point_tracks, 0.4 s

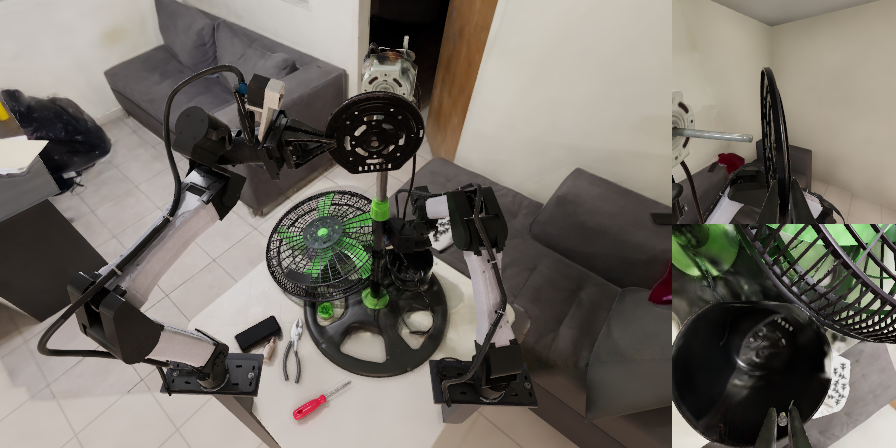R 246 72 1207, -11 47 88, -25 -87 43, 7. L -13 -125 554, 95 1 -30, -20 79 -59, 6. Camera 1200, -3 -63 -78
0: (421.4, 229.2, 1.101)
1: (411.3, 249.1, 1.201)
2: (408.6, 241.9, 1.212)
10: (257.7, 145.9, 0.590)
11: (325.8, 147.6, 0.546)
12: (329.3, 136.5, 0.562)

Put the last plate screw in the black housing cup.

0: (420.8, 230.8, 1.108)
1: (410.4, 250.4, 1.208)
2: (408.4, 245.1, 1.217)
10: (255.2, 150.7, 0.580)
11: (323.0, 158.9, 0.536)
12: (327.0, 149.7, 0.547)
